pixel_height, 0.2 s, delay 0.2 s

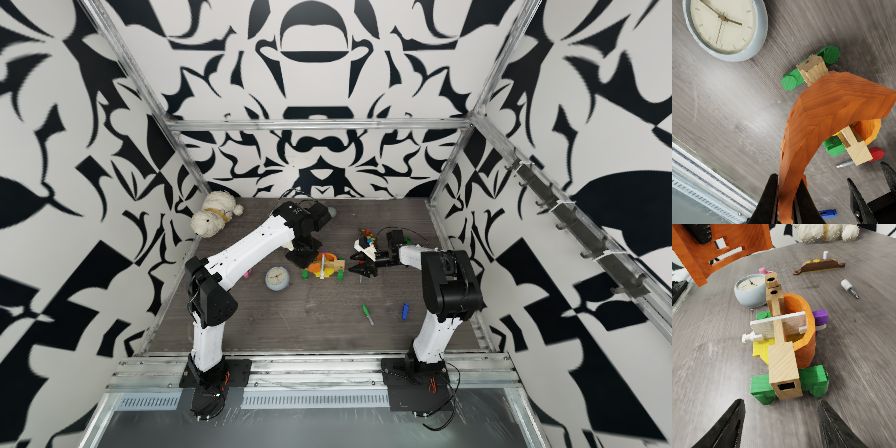R 68 724 390, -92 39 7, 14 18 97, 53. L -93 635 341, 1 100 -1, 59 0 81, 9. Camera 801, 0 78 63, 100 -1 0

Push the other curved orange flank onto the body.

R353263073515491511499 L306263168501499501491
